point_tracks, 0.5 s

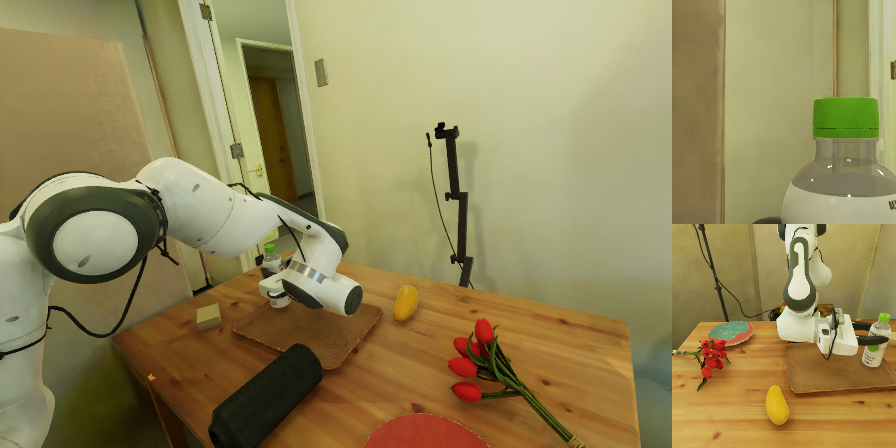R -186 128 907, -68 -12 73, 72 -28 63, 59. Camera 502, -13 -95 -28
0: (297.1, 276.7, 0.820)
1: (261.9, 272.0, 0.882)
2: (284.5, 262.1, 0.932)

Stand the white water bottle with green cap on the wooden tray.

0: (298.2, 284.5, 0.828)
1: (264.7, 278.7, 0.893)
2: (284.3, 269.8, 0.937)
